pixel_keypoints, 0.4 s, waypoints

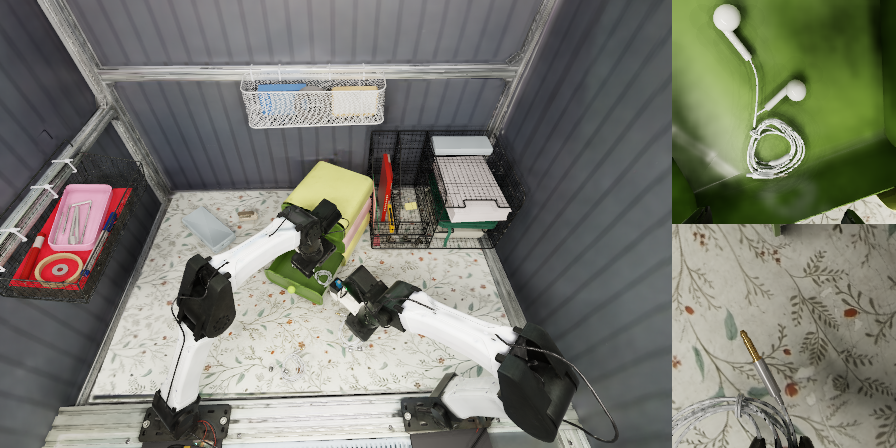R 55 251 816, -25 42 87, 67 -58 47, 17. L -54 114 911, 8 47 88, 66 -69 30, 61. Camera 877, 0 -63 -78

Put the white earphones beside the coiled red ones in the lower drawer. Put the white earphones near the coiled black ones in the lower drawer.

R537633500518651502525639498 L474530487492538490471572489
